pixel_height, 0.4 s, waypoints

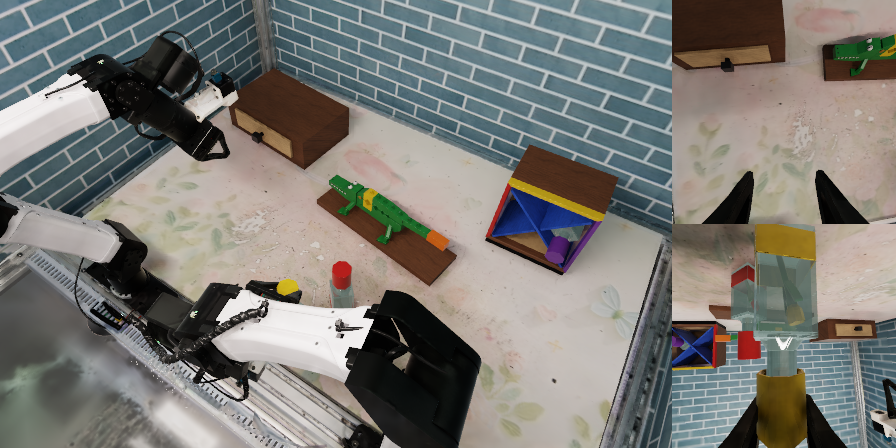R -79 642 369, 35 53 77, -91 -1 42, 33. L -230 602 663, 37 85 38, 71 0 -70, 50. Camera 817, 0 78 62, 100 0 0

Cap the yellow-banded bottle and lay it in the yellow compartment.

R301282217485557558482 L216146215500500500501
